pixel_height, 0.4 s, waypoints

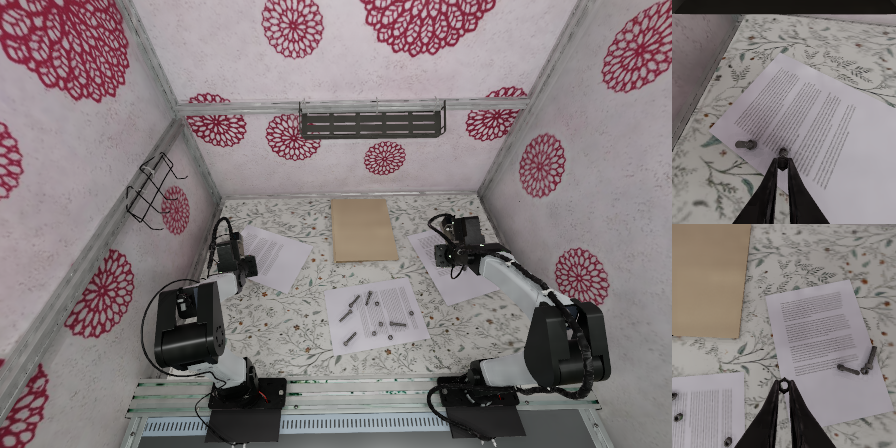R 326 758 491, -6 83 55, 100 2 7, 12. L -323 821 505, -13 71 69, 98 0 19, 12. Camera 880, -1 77 63, 100 1 0

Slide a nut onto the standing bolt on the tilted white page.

R465244104476525507488 L247264033504501500488
